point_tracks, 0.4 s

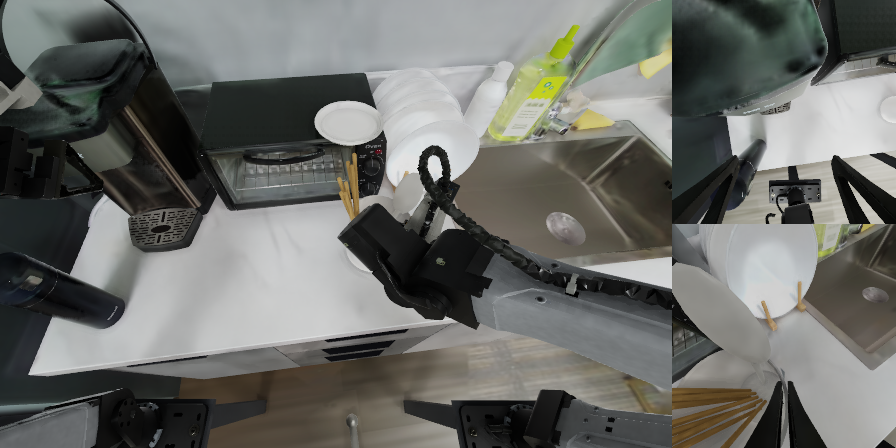R 136 11 489, 27 -33 90, 89 44 -11, 8. L -352 -52 340, 2 11 99, 100 2 -2, 93. Camera 744, 0 -53 -85
0: (409.9, 260.1, 0.380)
1: (404.6, 226.7, 0.490)
2: (418.7, 233.5, 0.487)
10: (-98.6, 144.2, 0.221)
11: (99.7, 183.5, 0.339)
12: (11.6, 182.3, 0.341)

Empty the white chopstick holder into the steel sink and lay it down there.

0: (412.4, 263.1, 0.380)
1: (412.5, 229.3, 0.487)
2: (423.0, 234.0, 0.484)
10: (-98.7, 144.2, 0.221)
11: (99.7, 183.5, 0.339)
12: (11.6, 182.2, 0.341)
